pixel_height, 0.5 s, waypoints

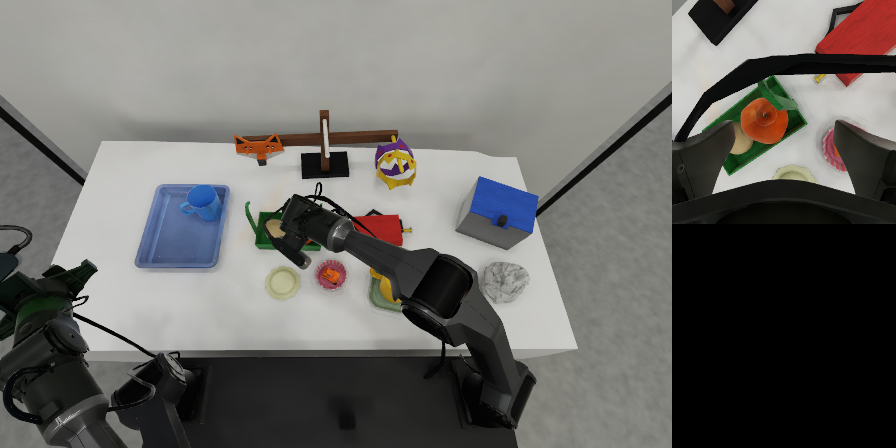R -35 699 358, 6 90 42, 79 22 -58, 93. L -464 527 165, -63 52 58, -68 -1 -73, 28. Camera 859, 2 89 46, 100 -2 0

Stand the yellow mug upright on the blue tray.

R383249203487539500505 L046279332500500500501
